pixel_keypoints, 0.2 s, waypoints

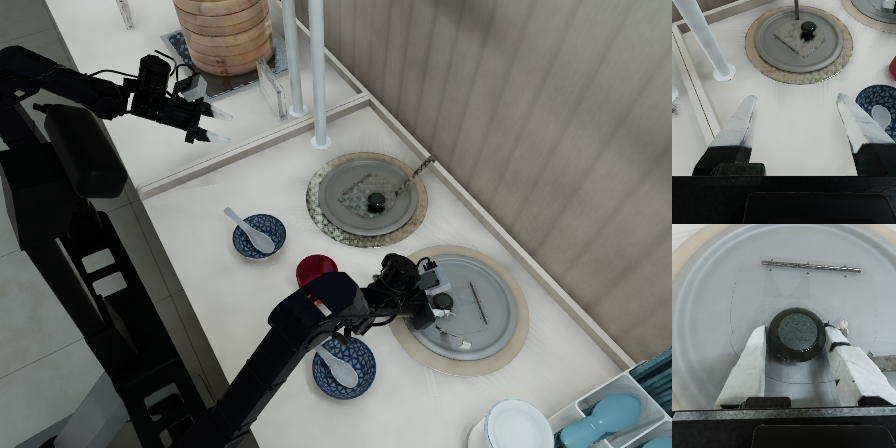R 225 168 985, 83 11 55, 26 79 -56, 44. L -237 -207 1017, 91 23 34, 1 82 -57, 63. Camera 920, -1 -57 -82

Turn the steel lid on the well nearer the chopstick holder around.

R563614498601600493611631501 L337334500390382498395339502
